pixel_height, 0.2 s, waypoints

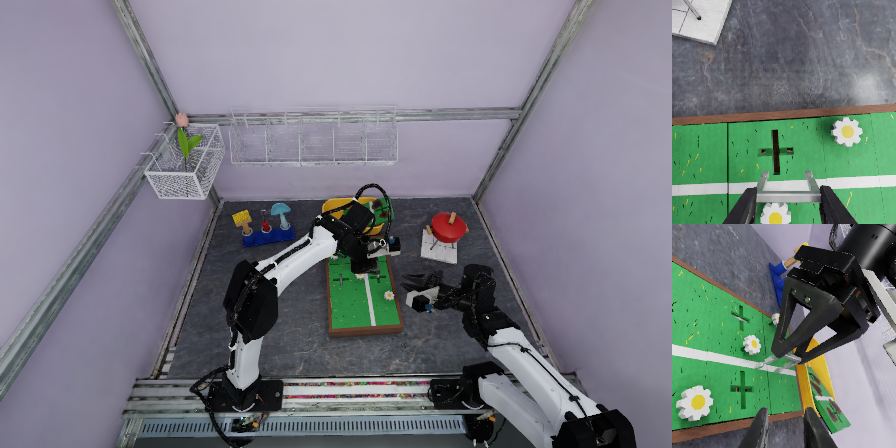R 189 694 368, -82 27 50, 11 -80 60, 20. L 113 718 431, 57 82 5, 1 5 -100, 38. Camera 877, -1 77 64, 100 1 0

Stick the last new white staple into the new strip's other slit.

R412282170476522503501 L379264138501493503495
